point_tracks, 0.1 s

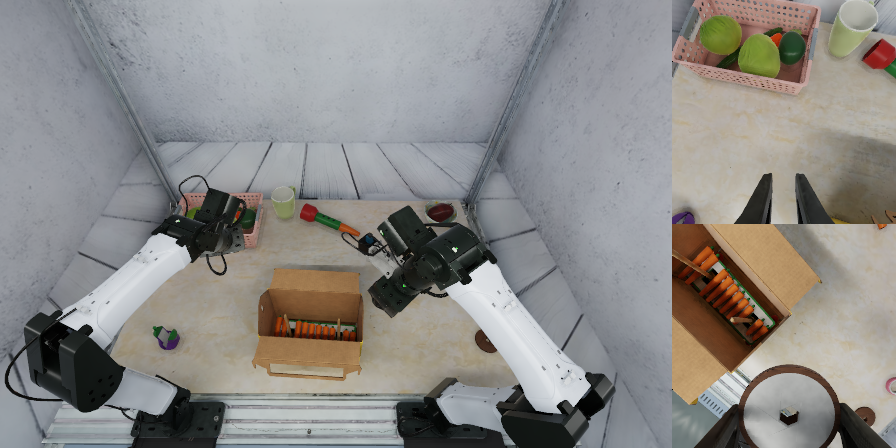R 108 143 658, -22 42 88, 73 -53 44, 66. L -279 43 811, -14 6 99, 97 -17 15, 18. Camera 875, 1 -66 -75
0: (412.9, 276.6, 0.553)
1: (374.0, 305.7, 0.640)
2: (400.9, 280.1, 0.677)
10: (216.7, 240.0, 0.693)
11: (235.1, 239.3, 0.814)
12: (220.0, 241.9, 0.809)

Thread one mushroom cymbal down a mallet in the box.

0: (395.9, 276.6, 0.555)
1: (361.9, 312.7, 0.632)
2: (380.9, 281.7, 0.678)
10: (216.8, 240.0, 0.693)
11: (235.1, 239.3, 0.814)
12: (220.1, 241.9, 0.809)
